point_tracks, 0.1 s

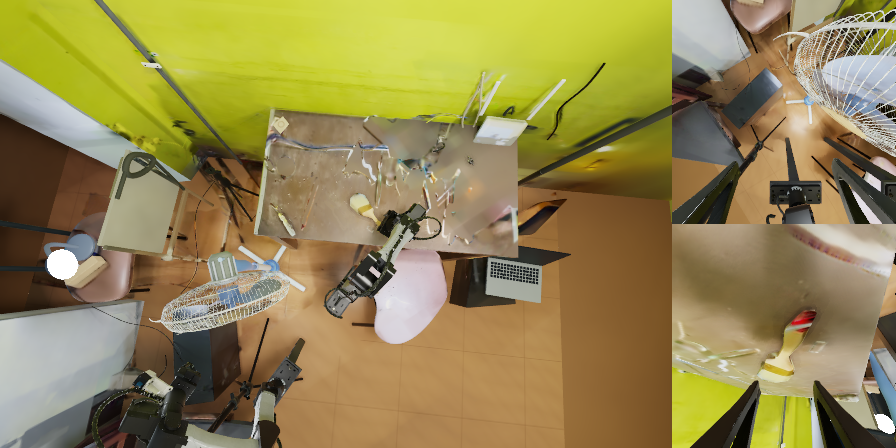R 195 -9 1201, -29 -15 94, -53 84 -3, 55. L -480 476 878, -35 -10 93, 58 -80 14, 93. Camera 1254, 0 -17 -98
0: (396.4, 226.4, 1.088)
1: (387.1, 214.3, 1.202)
2: (377.6, 229.4, 1.200)
10: (172.6, 406.2, 0.767)
11: (191.5, 363.1, 0.886)
12: (167.3, 395.4, 0.871)

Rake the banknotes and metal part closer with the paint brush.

0: (396.7, 227.4, 1.092)
1: (388.6, 215.8, 1.208)
2: (375.8, 228.1, 1.200)
